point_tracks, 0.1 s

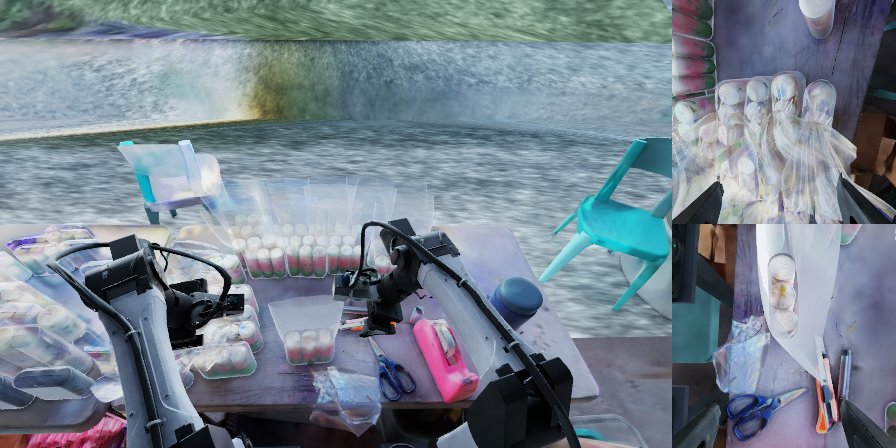R 56 195 681, -51 62 59, -5 -71 70, 81. L -262 187 626, 14 43 89, 13 89 -45, 74. Camera 844, 2 -68 -73
0: (397.2, 286.6, 0.610)
1: (364.8, 337.1, 0.646)
2: (359.8, 294.3, 0.717)
10: (166.8, 306.3, 0.519)
11: (202.6, 343.1, 0.605)
12: (205.3, 294.9, 0.647)

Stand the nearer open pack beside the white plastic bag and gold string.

0: (406.3, 281.7, 0.600)
1: (372.7, 333.8, 0.634)
2: (364.9, 289.9, 0.704)
10: (166.8, 306.2, 0.519)
11: (202.6, 343.4, 0.605)
12: (205.3, 294.6, 0.648)
